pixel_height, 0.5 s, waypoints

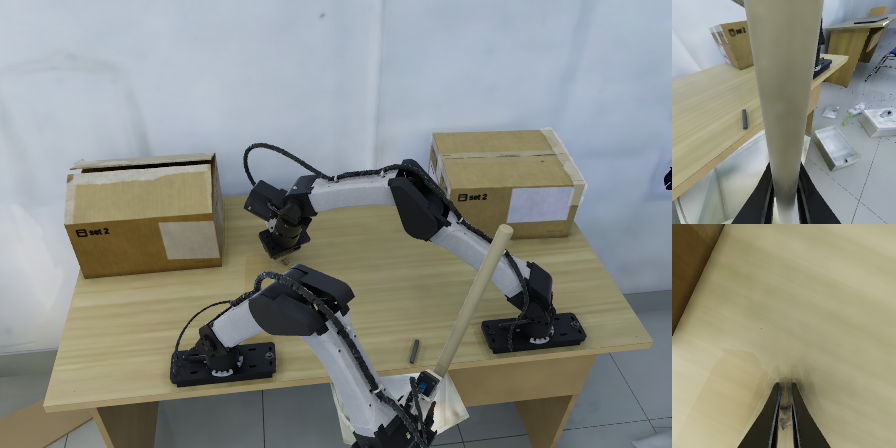R -134 960 1038, -24 90 37, 84 0 55, 13. L 157 925 610, 55 31 77, 78 11 -61, 21. Camera 974, 0 64 77, 100 0 0

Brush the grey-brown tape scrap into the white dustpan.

R290262007498501498499 L442402049500499500479
